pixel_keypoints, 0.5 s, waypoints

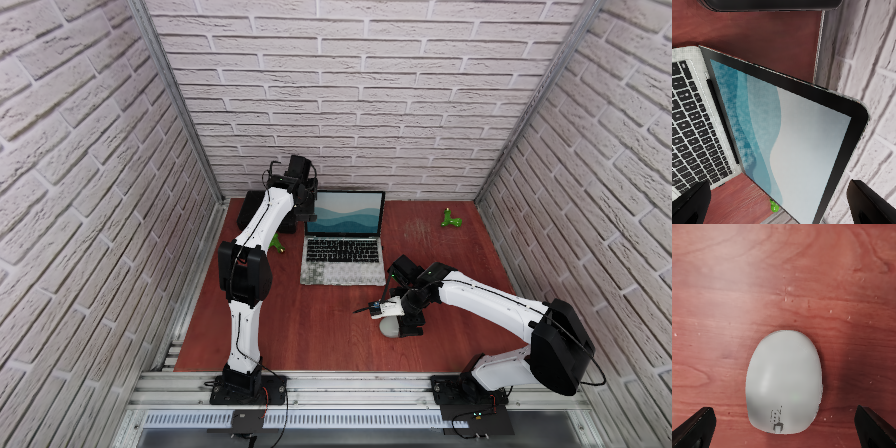R 185 283 814, -21 65 73, -11 -75 65, 93. L -79 -71 935, 23 10 97, 1 -99 10, 93. Camera 879, 2 -64 -77

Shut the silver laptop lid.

R576618517564672517555617515 L466450523479438520478485519
